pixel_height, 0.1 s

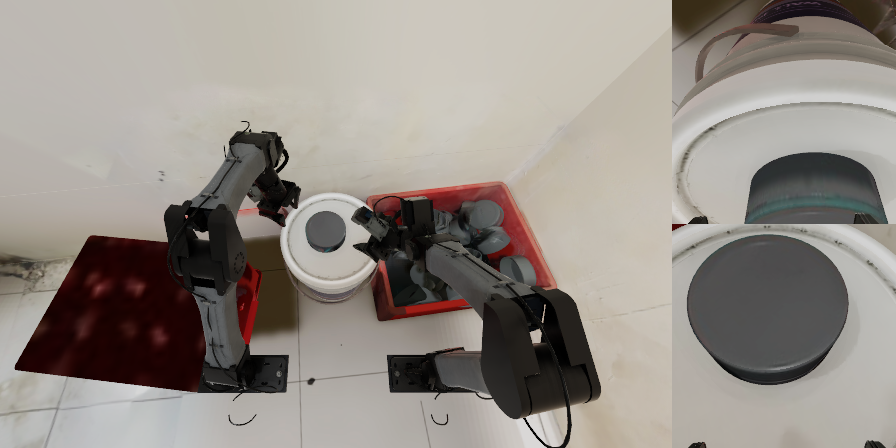R 74 648 284, -66 66 36, 45 -4 89, 71. L -137 642 348, 21 97 -15, 43 5 90, 66. Camera 728, 0 90 44, 100 0 0

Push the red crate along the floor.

R363242090489497503521 L275211095505495501514
